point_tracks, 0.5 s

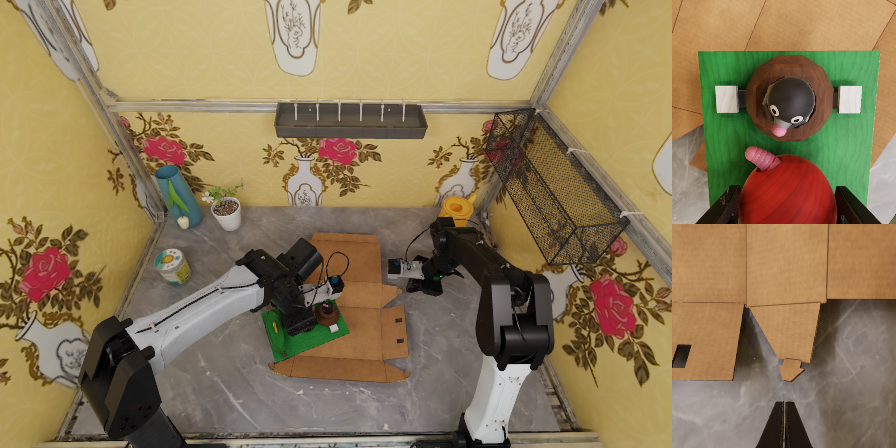R 208 180 888, -39 59 71, 5 -75 65, 0. L -74 217 750, 21 56 80, 39 71 -59, 57. Camera 845, 1 -66 -75
0: (437.1, 267.2, 0.803)
1: (411.2, 291.7, 0.881)
2: (410.4, 285.4, 0.894)
10: (287.7, 297.0, 0.654)
11: (310.0, 330.9, 0.727)
12: (299.3, 302.3, 0.773)

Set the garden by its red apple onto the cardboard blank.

10: (320.9, 288.9, 0.693)
11: (336.1, 324.3, 0.761)
12: (336.5, 301.2, 0.800)
